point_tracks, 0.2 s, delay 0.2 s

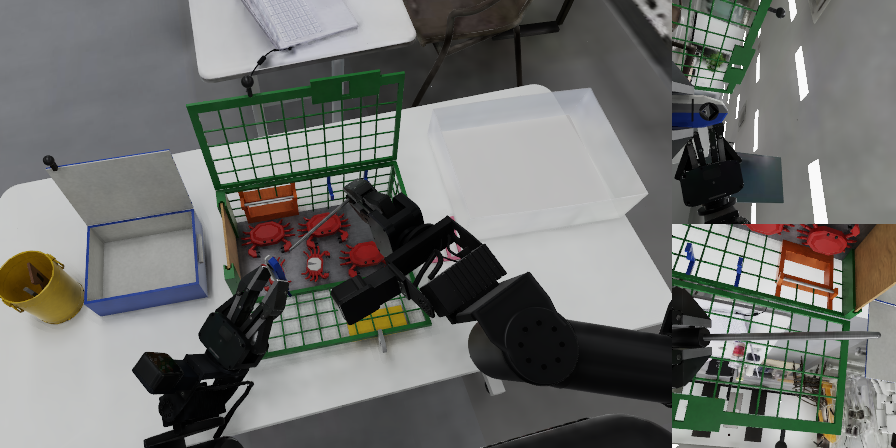R 31 -43 719, -51 -52 68, -26 -66 -70, 15. L -90 80 687, 53 -84 -10, 71 51 -49, 26. Camera 863, 0 -47 -88
0: (408.5, 239.5, 0.637)
1: (360.1, 202.6, 0.731)
2: (354.6, 185.4, 0.707)
10: (225.6, 353.2, 0.699)
11: (281.1, 291.7, 0.676)
12: (259.8, 272.9, 0.698)

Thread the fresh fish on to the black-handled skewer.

0: (408.4, 239.7, 0.638)
1: (358.9, 199.2, 0.726)
2: (355.7, 189.4, 0.712)
10: (232.5, 344.2, 0.707)
11: (282.1, 279.3, 0.687)
12: (272.8, 270.8, 0.696)
